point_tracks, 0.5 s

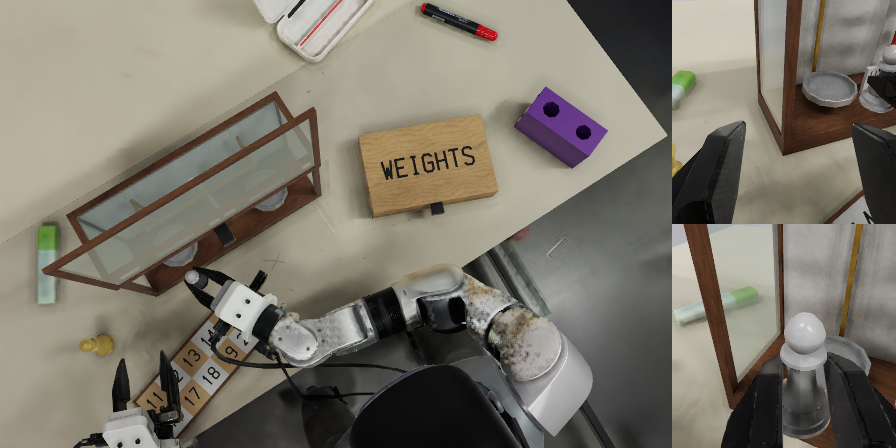R -186 74 856, -85 -48 22, 52 -84 17, 16. L -241 176 806, -20 -91 36, 98 -20 2, 45. Camera 952, 0 -18 -98
0: (271.1, 325.9, 0.829)
1: (189.3, 291.1, 0.852)
2: (204.1, 268.3, 0.859)
10: (153.1, 464.0, 0.762)
11: (169.9, 358.6, 0.806)
12: (118.6, 369.4, 0.805)

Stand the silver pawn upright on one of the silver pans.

0: (271.0, 328.9, 0.834)
1: (190.7, 292.5, 0.858)
2: (202.4, 273.9, 0.862)
10: (147.5, 465.0, 0.756)
11: (164.6, 359.0, 0.803)
12: (112.6, 370.4, 0.801)
